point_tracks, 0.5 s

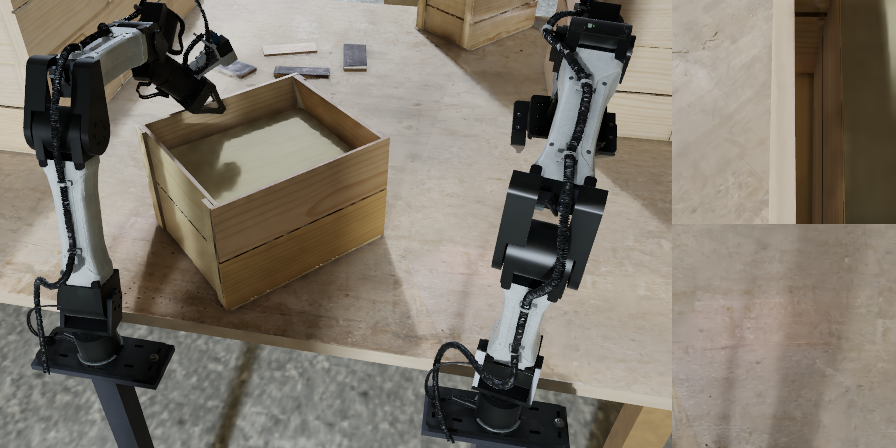R 324 -112 971, 7 38 92, 98 13 -13, 94. L -228 -227 1262, 55 30 78, 59 52 -62, 7. Camera 855, 0 -76 -64
0: (574.6, 105.4, 0.860)
1: (514.3, 144.9, 0.979)
2: (592.8, 153.6, 0.964)
10: (172.2, 77.2, 1.168)
11: (221.7, 109.8, 1.253)
12: (215.0, 104.0, 1.270)

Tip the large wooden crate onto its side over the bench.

10: (138.1, 79.0, 1.164)
11: (182.1, 110.4, 1.264)
12: (175.7, 106.6, 1.274)
